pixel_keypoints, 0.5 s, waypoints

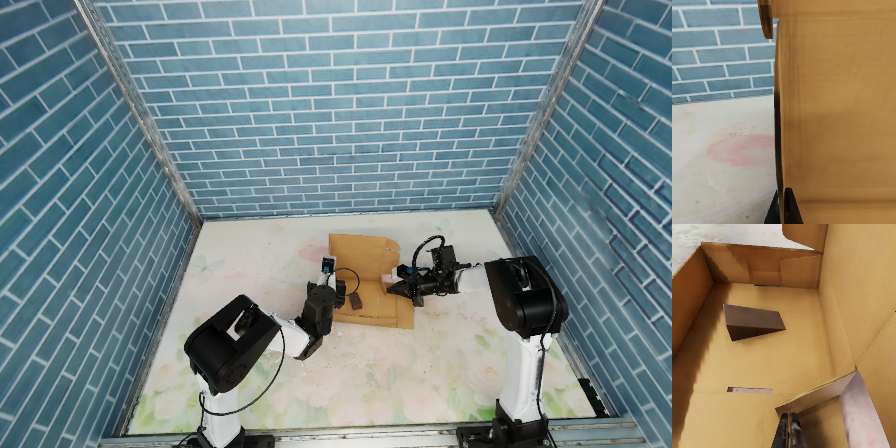R 166 202 945, -87 23 44, 9 -79 61, 0. L -14 138 897, 13 -58 81, 99 7 -11, 2. Camera 857, -3 -69 -72

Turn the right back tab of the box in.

R592594506555610513555601513 L489620501496571501491570500
